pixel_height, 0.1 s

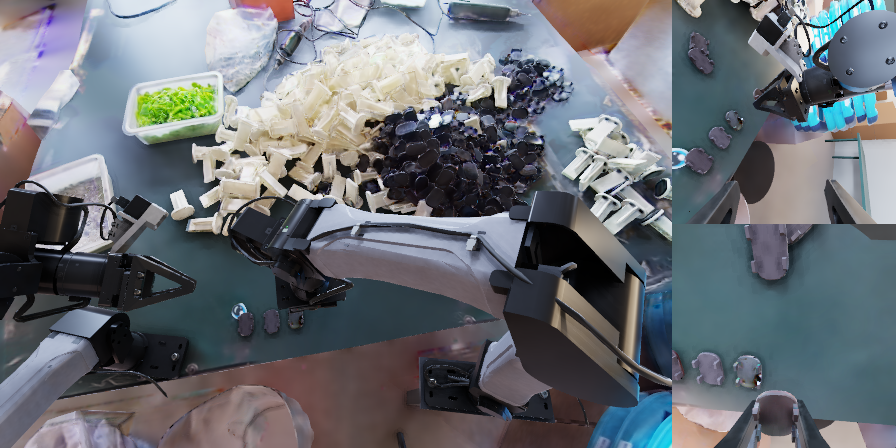R -64 567 168, -7 100 3, 98 7 16, 27. L -232 449 155, 92 40 2, 37 -85 -37, 62. Camera 632, -3 87 48, 100 4 0

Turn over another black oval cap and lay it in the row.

R321305058496502492490 L186284183500500500501
